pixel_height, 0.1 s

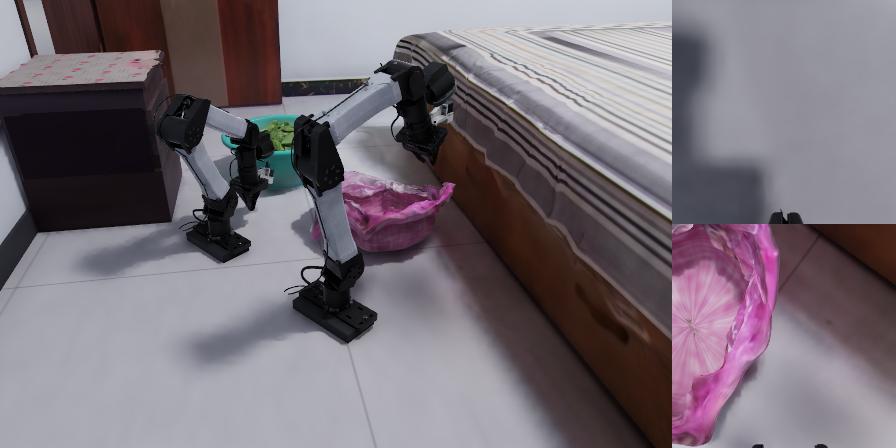R 218 473 1122, 32 88 36, 73 1 -68, 23. L -262 744 1393, 0 100 -1, 88 -1 -47, 4. Camera 797, 0 50 87, 100 0 0

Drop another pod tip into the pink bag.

R428159324500500500501 L256202070500501499498
